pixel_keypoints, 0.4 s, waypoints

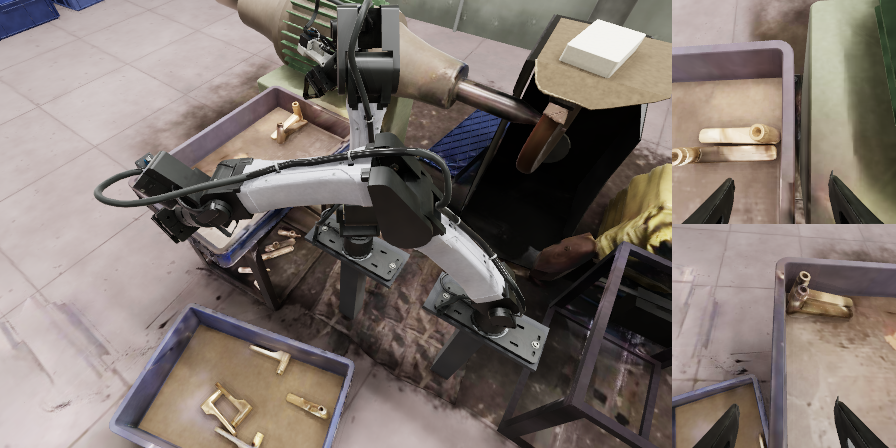R -301 -25 688, -57 -2 82, 61 -68 41, 65. L -57 -356 941, -56 18 81, 61 -58 55, 65. Camera 1031, 0 -60 -80

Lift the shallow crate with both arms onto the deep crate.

R354492578326509572356471564 L501298563487324554470339559
